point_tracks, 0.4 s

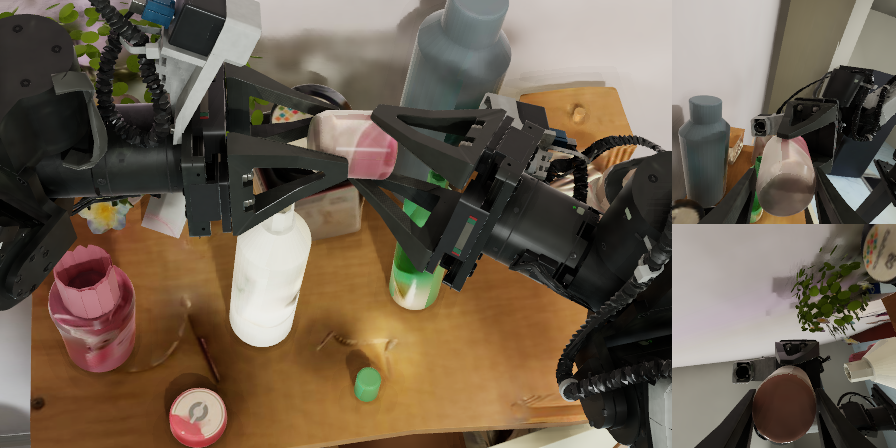R 28 -48 633, -87 -46 15, -26 69 67, 48. L -7 -52 628, 100 -5 8, 9 71 -70, 47. Camera 759, 8 -51 -85
0: (548.4, 236.6, 0.615)
1: (395.4, 109.1, 0.610)
2: (365.3, 187.4, 0.656)
10: (134.9, 149.5, 0.618)
11: (329.5, 177.8, 0.605)
12: (320.6, 108.9, 0.652)

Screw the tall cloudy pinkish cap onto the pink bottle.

0: (548.5, 236.3, 0.615)
1: (392.6, 116.3, 0.614)
2: (367.7, 181.1, 0.652)
10: (134.9, 149.5, 0.618)
11: (328.4, 168.8, 0.611)
12: (321.7, 116.8, 0.646)
